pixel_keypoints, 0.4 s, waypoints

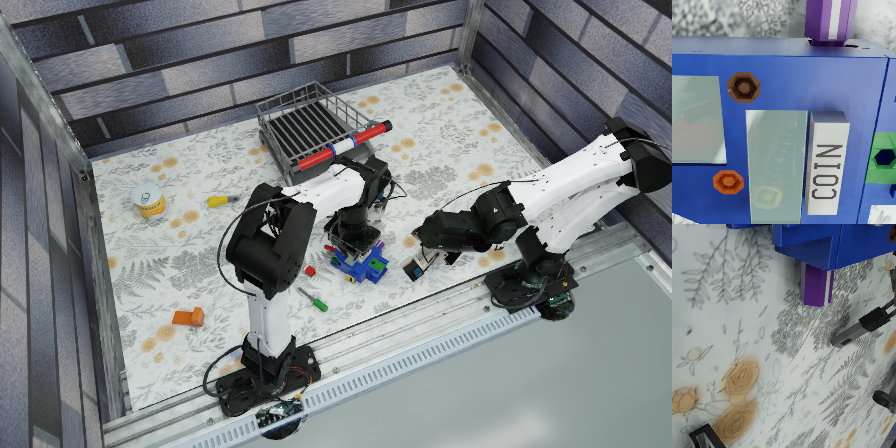R 185 30 1061, -42 3 91, -62 -74 -26, 31. L 33 65 1050, 0 60 80, 80 48 -36, 17. Camera 955, 0 -59 -81

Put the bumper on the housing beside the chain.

R623476506612513502590490517 L513497496518551498507540495
